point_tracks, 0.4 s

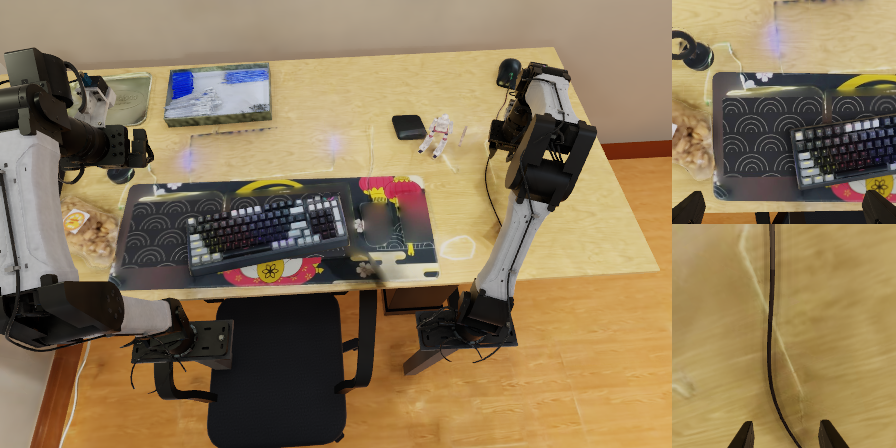R 421 -174 974, 3 45 89, 95 25 -16, 39. L -390 -122 694, -1 3 100, 100 -4 1, 95. Camera 862, -1 -46 -89
0: (518.6, 123.9, 0.867)
1: (488.4, 153.5, 0.979)
2: (512.0, 158.6, 0.969)
10: (79.0, 140.5, 0.574)
11: (154.2, 155.8, 0.694)
12: (91.1, 158.3, 0.693)

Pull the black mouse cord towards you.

0: (515.1, 122.4, 0.876)
1: (484.2, 152.2, 0.986)
2: (507.7, 157.6, 0.978)
